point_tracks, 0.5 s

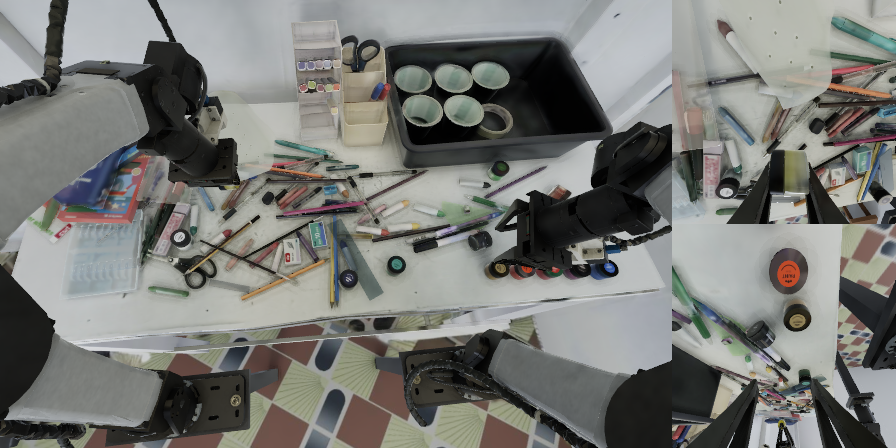R 273 32 505, -29 31 90, -23 90 -38, 55. L -195 -77 550, 11 23 97, 99 -5 -10, 30. Camera 564, 3 -40 -92
0: (575.6, 220.3, 0.396)
1: (503.2, 223.2, 0.519)
2: (502.0, 265.4, 0.491)
10: (188.7, 149.2, 0.434)
11: (240.3, 179.8, 0.548)
12: (213.6, 181.6, 0.553)

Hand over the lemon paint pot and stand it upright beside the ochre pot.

0: (529.7, 168.1, 0.380)
1: (451.1, 189.9, 0.492)
2: (465.2, 233.9, 0.463)
10: (210.0, 174.5, 0.410)
11: (270.9, 188.3, 0.517)
12: (253.4, 173.1, 0.527)
